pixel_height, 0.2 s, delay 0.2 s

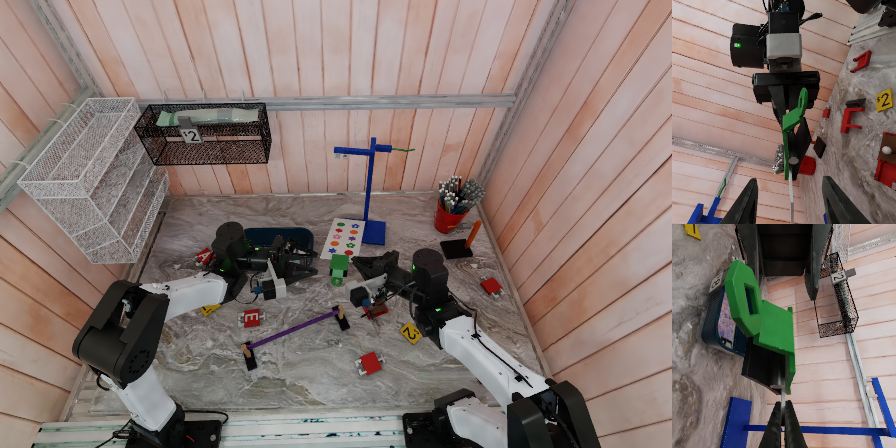R 47 655 429, -78 19 59, 3 -94 34, 2. L -55 646 416, 99 0 -10, -3 94 -33, 45. Camera 893, 0 77 64, 100 0 0

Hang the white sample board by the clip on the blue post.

R357261238500500500498 L310266248499501500501
